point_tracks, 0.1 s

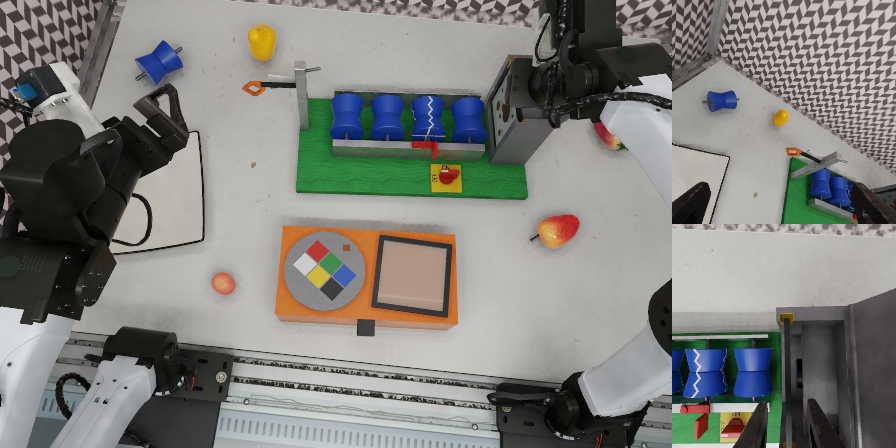R 287 -209 739, 0 -23 97, 100 3 0, 27. L -234 -137 582, 5 -77 63, 85 -30 -43, 92. Camera 799, 1 -33 -94
0: (559.2, 82.1, 0.623)
1: (508.9, 86.2, 0.739)
2: (539.4, 87.3, 0.740)
10: (105.4, 181.9, 0.506)
11: (173.7, 90.6, 0.558)
12: (110.5, 128.2, 0.607)

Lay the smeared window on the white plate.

0: (550.9, 87.6, 0.648)
1: (504.4, 89.5, 0.764)
2: (533.4, 90.7, 0.764)
10: (105.3, 181.8, 0.506)
11: (173.6, 90.5, 0.558)
12: (110.4, 128.1, 0.607)
